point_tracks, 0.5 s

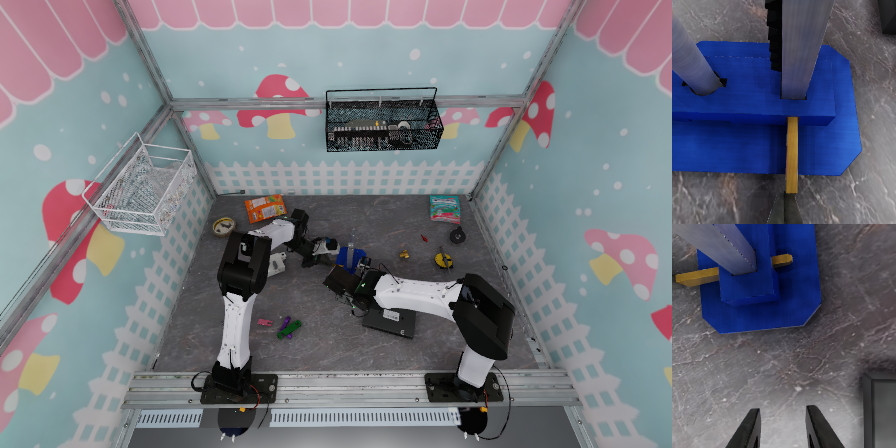R 50 219 875, -6 18 98, 95 33 0, 30. L -26 141 980, 71 54 45, -18 75 -63, 0. Camera 876, 0 -63 -78
0: (357.0, 295.6, 0.757)
1: (344.4, 290.2, 0.875)
2: (359.2, 295.3, 0.875)
10: (302.9, 246.6, 0.927)
11: (328.2, 266.0, 0.974)
12: (329.3, 261.2, 0.987)

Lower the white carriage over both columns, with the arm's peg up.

0: (357.0, 295.7, 0.757)
1: (344.3, 290.2, 0.875)
2: (359.3, 295.3, 0.875)
10: (293.0, 225.1, 0.861)
11: (318.8, 246.7, 0.924)
12: (319.0, 232.8, 0.954)
